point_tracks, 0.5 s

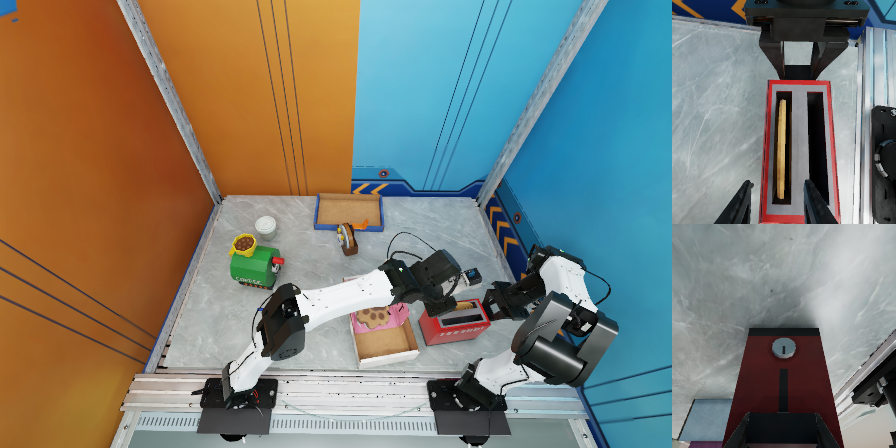R 433 252 788, -36 63 69, 13 76 -63, 36. L 295 198 724, 69 36 63, 16 77 -62, 34. Camera 882, 0 -64 -77
0: (522.5, 293.0, 0.706)
1: (483.3, 303.3, 0.806)
2: (492.8, 322.2, 0.771)
10: (426.4, 289.9, 0.649)
11: (453.0, 309.4, 0.707)
12: (444.5, 290.2, 0.740)

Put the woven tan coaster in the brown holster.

0: (522.4, 293.1, 0.706)
1: (486.3, 309.2, 0.795)
2: (489.7, 315.9, 0.782)
10: (429.7, 293.5, 0.672)
11: (456.6, 312.7, 0.727)
12: (448.5, 293.8, 0.761)
